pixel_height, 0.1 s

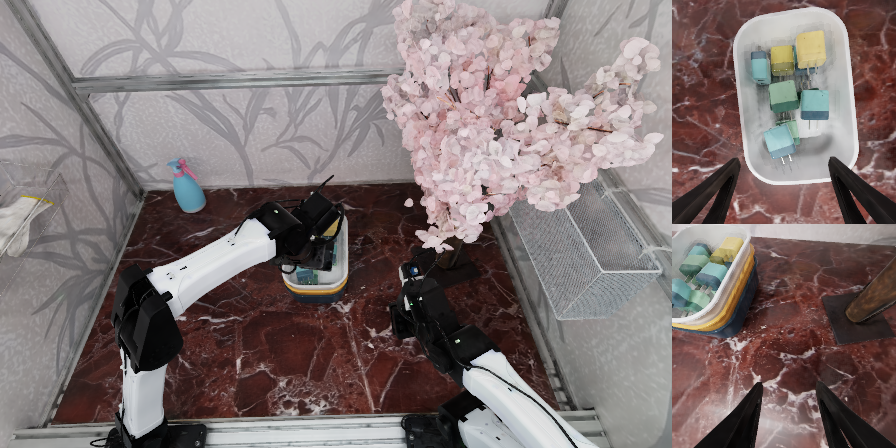R 141 744 365, -14 71 69, 98 -1 21, 57. L -87 705 471, 0 91 42, 99 5 -10, 90. Camera 873, -1 78 63, 100 2 0

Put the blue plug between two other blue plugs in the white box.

R406306128500500500499 L283267188507506494503
